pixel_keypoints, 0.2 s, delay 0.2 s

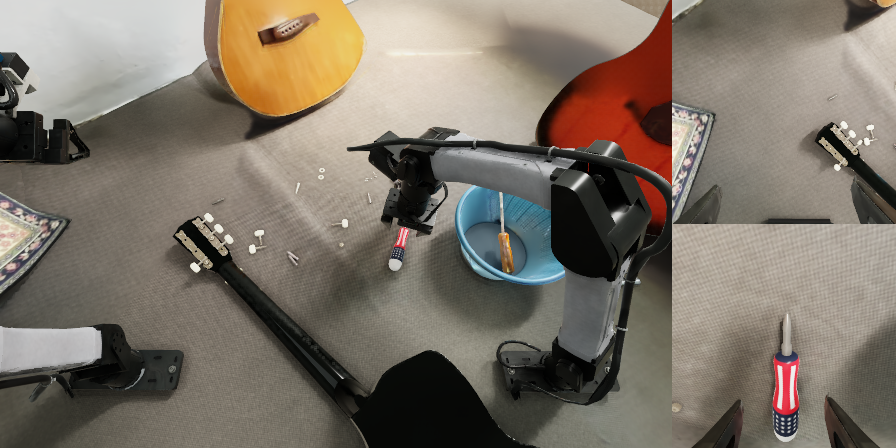R 149 9 773, 2 50 87, 95 26 -17, 57. L -439 -110 548, 1 4 100, 100 -2 -1, 92. Camera 734, -2 -49 -87

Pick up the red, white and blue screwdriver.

R574474542551512535581524536
